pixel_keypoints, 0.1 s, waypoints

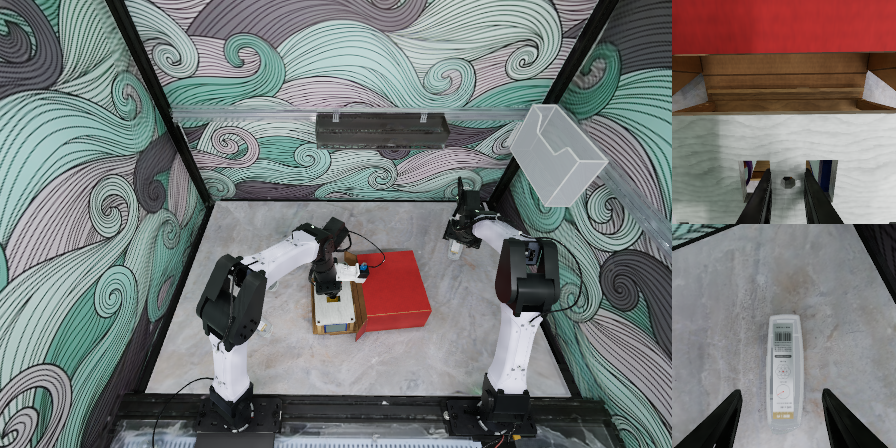R 425 46 1036, 20 21 96, 91 32 -26, 66. L -11 191 880, 15 63 76, 10 76 -65, 26. Camera 884, 0 -65 -76

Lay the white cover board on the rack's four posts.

R629513518608516517637529515 L489566502497605505496590497
